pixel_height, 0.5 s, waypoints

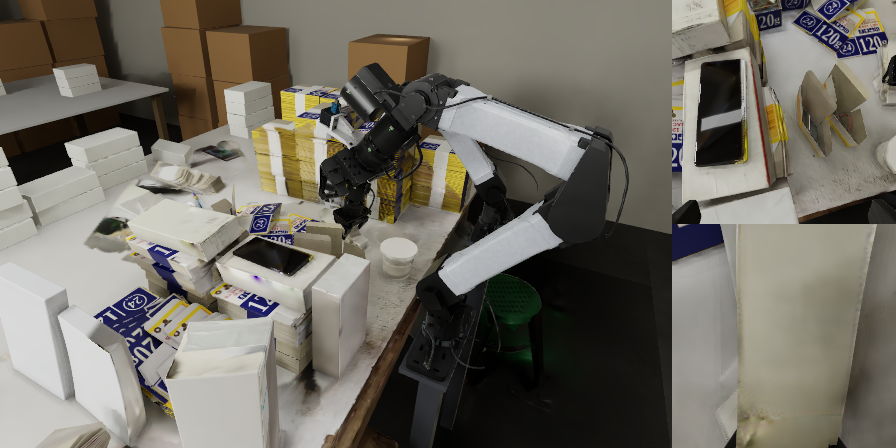R 40 686 1095, -12 98 15, 76 0 65, 38. L 12 338 711, -47 76 44, 68 -1 73, 94. Camera 715, 0 51 86, 100 0 0

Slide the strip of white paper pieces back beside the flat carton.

R347234027500500501497 L341183381501500502501
